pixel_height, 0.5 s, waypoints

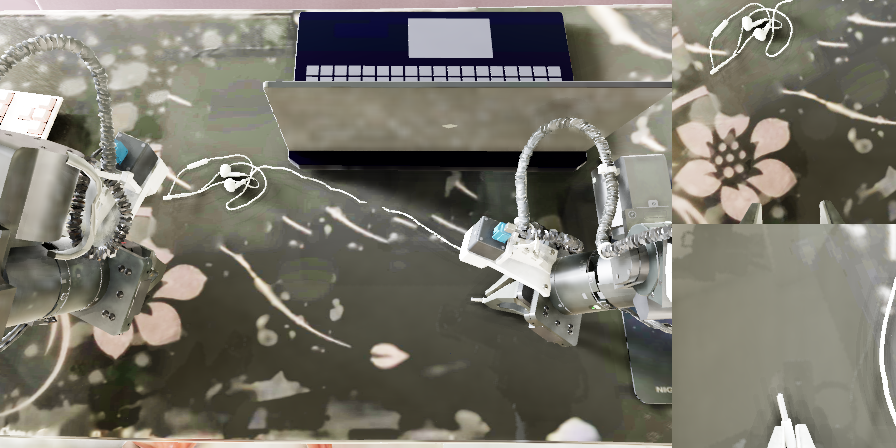R 155 677 252, -59 79 16, 32 4 95, 6. L -196 539 237, 23 86 46, 89 0 -45, 31. Camera 691, -3 89 45, 100 3 0

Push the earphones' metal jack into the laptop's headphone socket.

R496286026506500504494 L140264152500500500501
